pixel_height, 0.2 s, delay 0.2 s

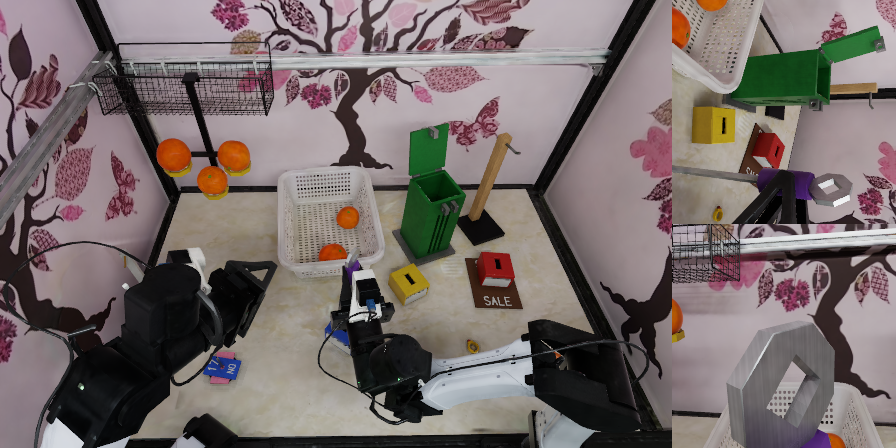R 25 577 382, -17 -18 97, 98 2 18, 24. L -115 505 318, 47 41 78, 40 -89 23, 59. Camera 873, 0 76 65, 100 1 0

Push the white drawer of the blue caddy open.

R351280272498500498476 L262282368500500500501
